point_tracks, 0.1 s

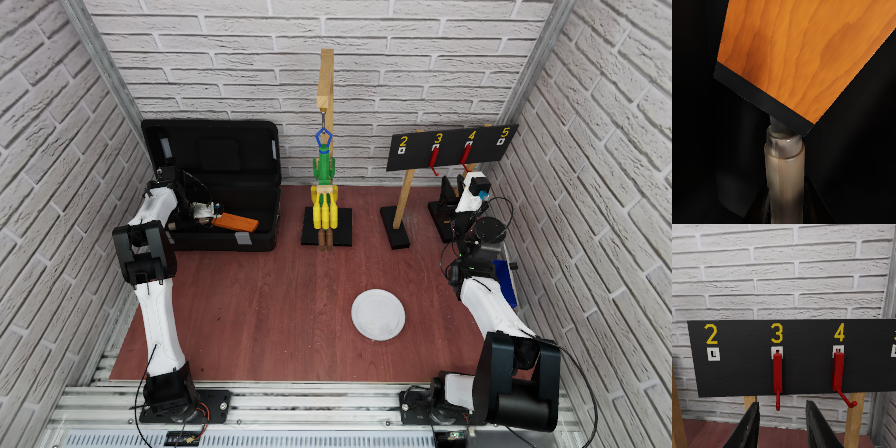R 277 -102 777, -10 -91 41, 99 -8 8, 35. L -487 -7 1118, -9 34 93, 21 92 -32, 22. Camera 904, 1 -62 -79
0: (465.8, 227.1, 0.728)
1: (441.4, 181.9, 0.775)
2: (463.5, 180.4, 0.779)
10: (181.6, 208.5, 1.006)
11: (194.3, 227.8, 1.111)
12: (193.4, 216.4, 1.124)

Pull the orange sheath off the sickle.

0: (462.1, 228.5, 0.746)
1: (435.0, 187.9, 0.804)
2: (456.5, 186.0, 0.810)
10: (182.2, 208.0, 1.005)
11: (194.6, 224.3, 1.114)
12: (194.2, 218.9, 1.121)
